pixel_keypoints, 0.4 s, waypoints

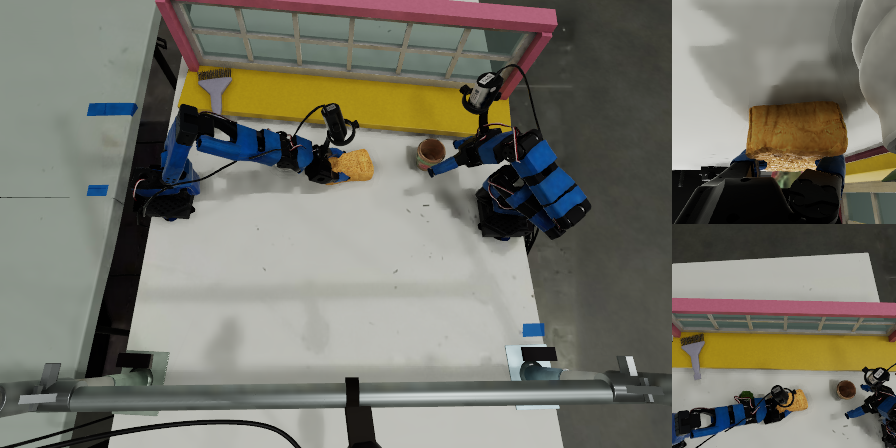R 231 -147 683, -37 -17 91, 80 -57 22, 91. L 14 -116 727, 72 14 68, -14 -93 33, 45. Camera 668, 2 -33 -94

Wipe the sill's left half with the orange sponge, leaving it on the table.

R665386500595412499637367501 L462394500504400498509437501
